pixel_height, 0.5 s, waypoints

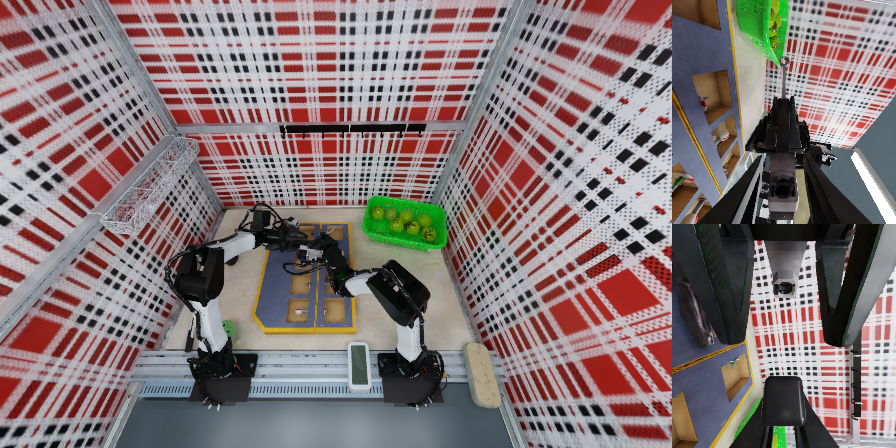R -65 717 540, -31 8 95, 11 -99 12, 16. L -134 705 513, 99 11 -9, 12 -98 13, 42. Camera 892, -1 76 65, 100 1 0

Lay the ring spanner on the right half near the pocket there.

R322237175500500500484 L314243175499498500501
